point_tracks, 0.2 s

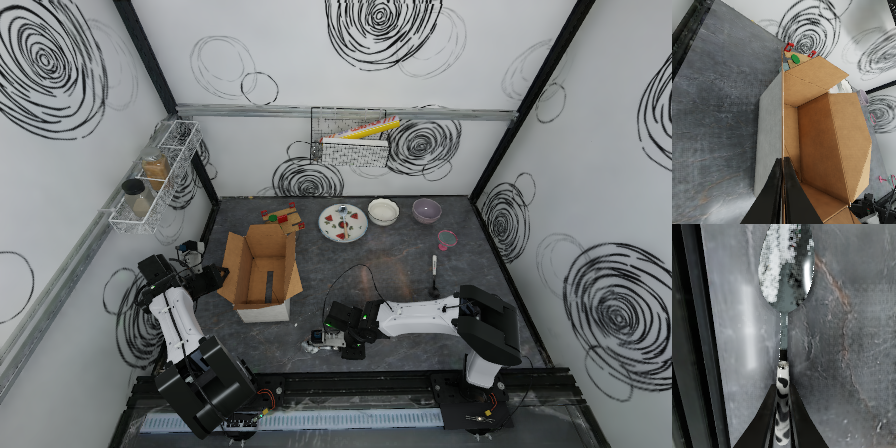R 23 365 825, -27 62 74, -1 -77 64, 13. L -321 138 799, 31 -16 94, 86 -37 -35, 3. Camera 884, 2 -64 -77
0: (356.9, 333.8, 0.737)
1: (343.8, 353.0, 0.815)
2: (343.5, 341.3, 0.836)
10: (190.8, 287.6, 0.687)
11: (227.1, 270.8, 0.795)
12: (221.3, 273.3, 0.803)

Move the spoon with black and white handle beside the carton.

0: (356.9, 333.8, 0.737)
1: (343.7, 351.8, 0.817)
2: (343.4, 342.4, 0.834)
10: (192.3, 289.0, 0.687)
11: (229.3, 273.3, 0.795)
12: (224.4, 275.5, 0.803)
